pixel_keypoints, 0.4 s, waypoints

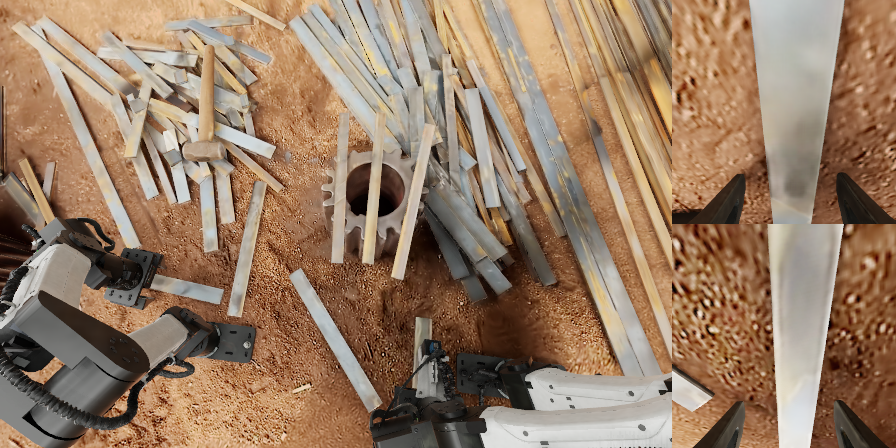R 151 330 621, 2 32 95, 99 11 -6, 64. L -389 125 735, 7 30 95, 22 -93 28, 64. Camera 727, -6 -30 -95

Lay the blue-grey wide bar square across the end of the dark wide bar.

R591787420554760437603762436 L284573505327560503314613506
